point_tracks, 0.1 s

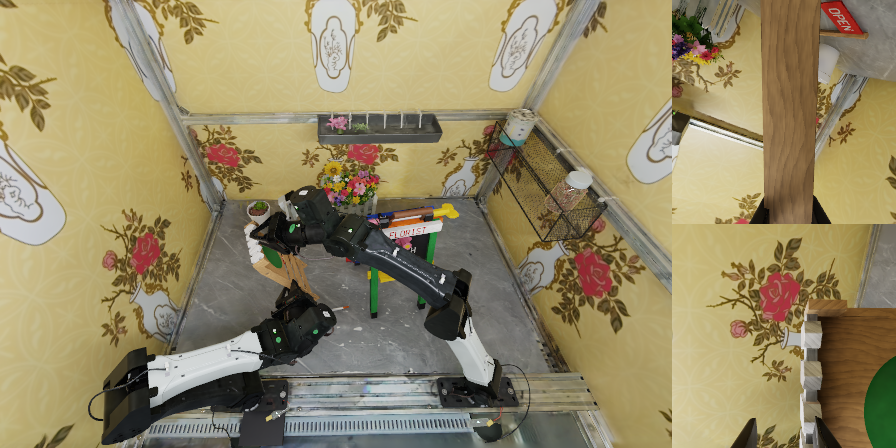R -184 32 669, -91 10 41, 40 49 78, 33. L -122 170 764, -23 -55 80, -83 55 14, 22. Camera 889, -1 -65 -76
0: (302.1, 232.6, 0.620)
1: (252.2, 232.1, 0.648)
2: (265.7, 242.0, 0.689)
10: (296.4, 322.5, 0.667)
11: (285.4, 289.9, 0.767)
12: (297.6, 282.0, 0.761)

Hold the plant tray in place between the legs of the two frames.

0: (299.6, 235.2, 0.636)
1: (251.4, 235.5, 0.666)
2: (265.2, 245.2, 0.707)
10: (296.4, 322.4, 0.667)
11: (288.6, 287.8, 0.765)
12: (294.4, 284.0, 0.762)
